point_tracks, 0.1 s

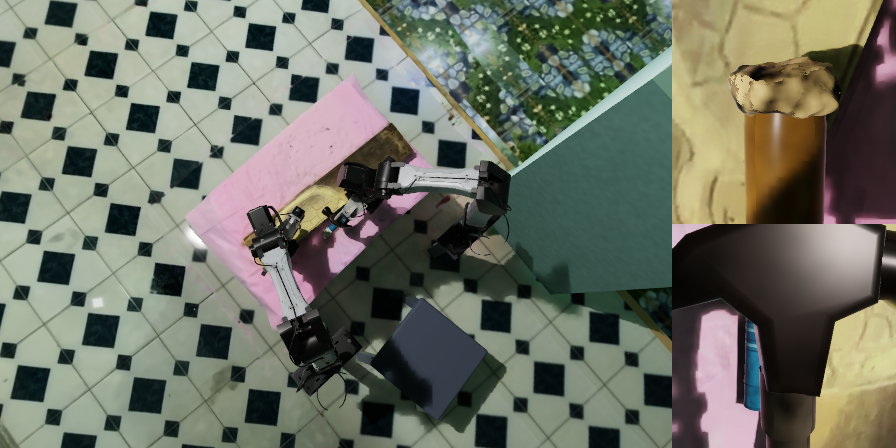R 54 -66 1347, -29 19 94, -73 -67 -9, 15. L -152 58 1340, 6 3 100, 84 54 -6, 24. Camera 1420, 0 -20 -98
0: (369.3, 190.4, 1.235)
1: (358.9, 205.3, 1.349)
2: (350.1, 197.1, 1.346)
10: (275.9, 244.7, 1.221)
11: (289.9, 248.0, 1.339)
12: (277.4, 239.9, 1.342)

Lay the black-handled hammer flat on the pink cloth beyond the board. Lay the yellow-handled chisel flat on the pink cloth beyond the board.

0: (360.3, 177.1, 1.216)
1: (344.9, 190.8, 1.326)
2: (339.9, 186.0, 1.323)
10: (269.2, 238.8, 1.217)
11: (281.2, 239.7, 1.336)
12: (275.5, 235.9, 1.338)
